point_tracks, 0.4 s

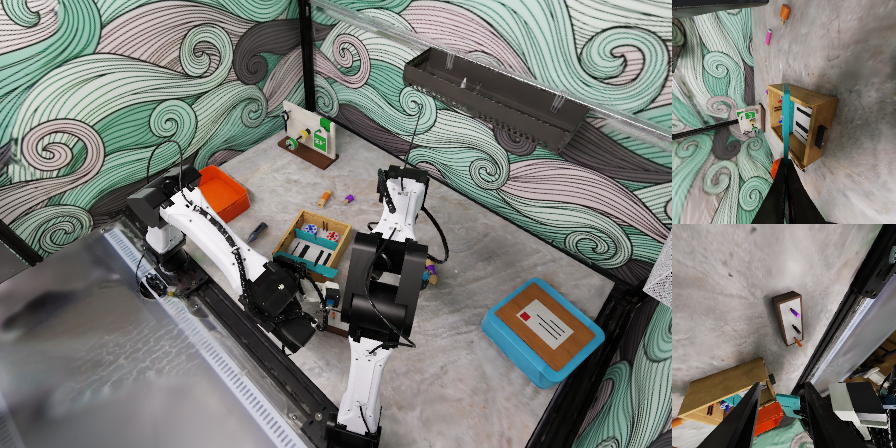R 57 114 790, -36 74 57, -46 40 -80, 48. L -76 95 818, 31 -29 90, -20 91 36, 4. Camera 821, 0 -64 -77
0: (387.4, 237.1, 0.722)
1: (368.9, 269.5, 0.817)
2: (356.2, 285.7, 0.763)
10: (276.8, 291.7, 0.709)
11: (300.7, 271.4, 0.822)
12: (302.5, 262.1, 0.813)

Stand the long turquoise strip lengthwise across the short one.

0: (387.4, 237.0, 0.722)
1: (369.0, 269.2, 0.818)
2: (356.2, 285.8, 0.764)
10: (254.6, 274.8, 0.716)
11: (274.4, 262.0, 0.835)
12: (274.3, 253.5, 0.831)
